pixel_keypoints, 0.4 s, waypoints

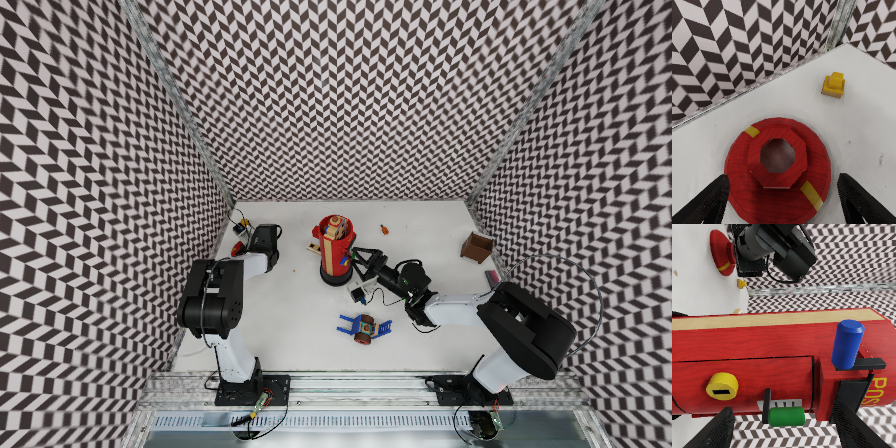R 60 102 712, -79 -47 39, -1 -63 -78, 71. L -333 83 871, -66 -10 74, 61 -64 46, 77. Camera 797, -1 -63 -78

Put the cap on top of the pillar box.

R553581499518561505520535495 L425542508423521510400549501
